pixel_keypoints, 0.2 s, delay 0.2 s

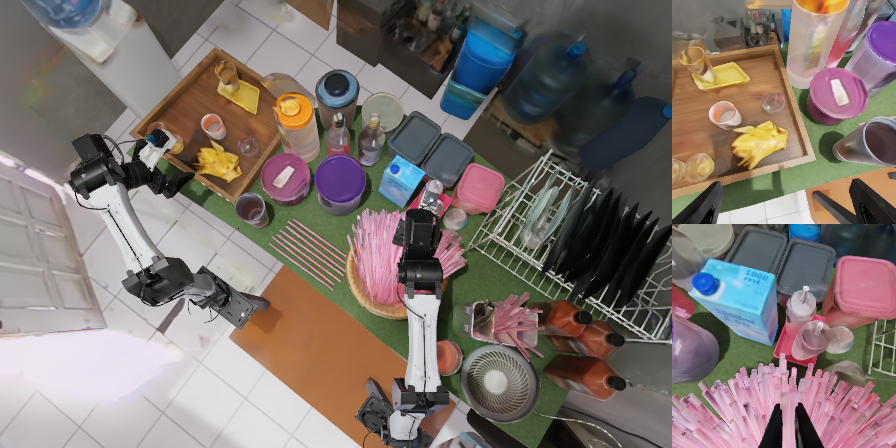R 205 -4 1037, 21 -42 88, 95 30 -9, 10. L -389 -151 1031, 55 -34 76, 69 70 -18, 94. Camera 1264, 0 -21 -98

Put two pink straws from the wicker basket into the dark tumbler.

R571582373573514357584518358 L299427500359433499328384500
